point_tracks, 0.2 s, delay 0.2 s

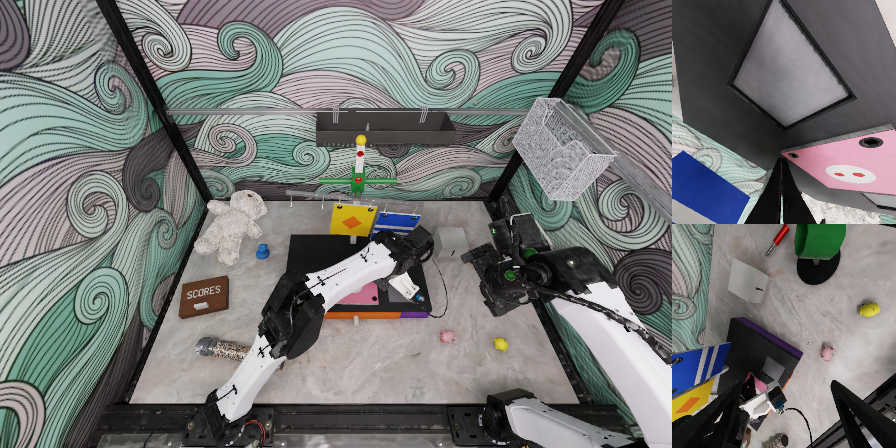R 328 130 633, 3 26 97, 39 89 -25, 96. L 136 141 794, 1 29 96, -71 67 -20, 0. Camera 792, 0 -65 -76
0: (508.2, 276.3, 0.517)
1: (465.4, 257.1, 0.648)
2: (491.7, 304.4, 0.619)
10: (390.8, 267.1, 0.679)
11: (380.8, 275.3, 0.792)
12: (385.5, 270.4, 0.796)

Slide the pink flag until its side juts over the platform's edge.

0: (511.5, 277.1, 0.510)
1: (468.1, 258.2, 0.641)
2: (495.6, 306.0, 0.610)
10: (390.2, 267.7, 0.681)
11: (379.8, 275.6, 0.794)
12: (384.5, 270.8, 0.798)
